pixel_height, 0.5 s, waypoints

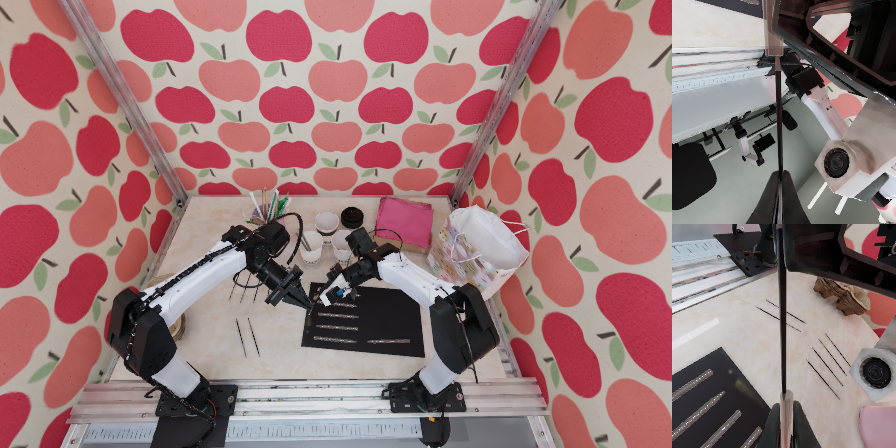R -37 737 339, -82 51 -26, -54 -51 67, 7. L -59 663 280, 75 46 -47, 66 -52 55, 2. Camera 890, 1 78 63, 100 -1 0

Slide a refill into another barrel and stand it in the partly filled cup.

R320296155500501499493 L308305226500500500498
